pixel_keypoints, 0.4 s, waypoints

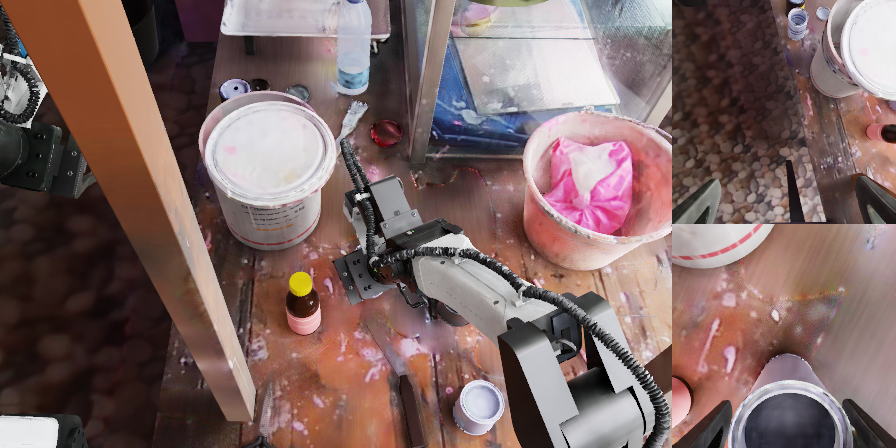R 54 70 919, -18 16 97, 90 -36 23, 79. L -317 -68 683, 13 6 99, 97 19 -14, 94. Camera 865, 0 -54 -84

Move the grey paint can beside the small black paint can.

R556558505506583506562548504
